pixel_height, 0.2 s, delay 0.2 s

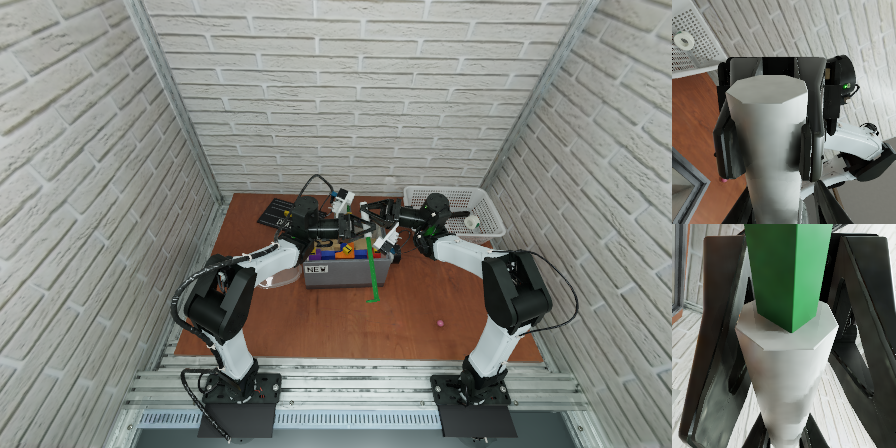R 92 550 529, -98 -10 16, 2 -89 -45, 20. L 101 572 475, 100 1 3, 3 -89 -45, 40. Camera 865, 1 76 65, 100 -2 0

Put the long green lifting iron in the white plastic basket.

R365209317500500500488 L357228300501499500501
